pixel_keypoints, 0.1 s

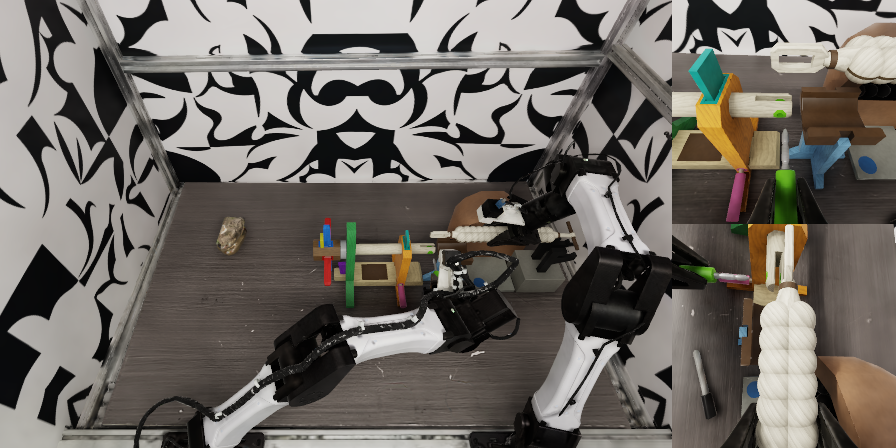R 354 23 874, -56 40 73, -2 -88 47, 39. L 228 123 856, 0 -43 90, 100 -2 -1, 13. Camera 882, 0 -63 -78

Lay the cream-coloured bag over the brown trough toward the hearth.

R703483504656530507652505499 L615634501606583501596583501
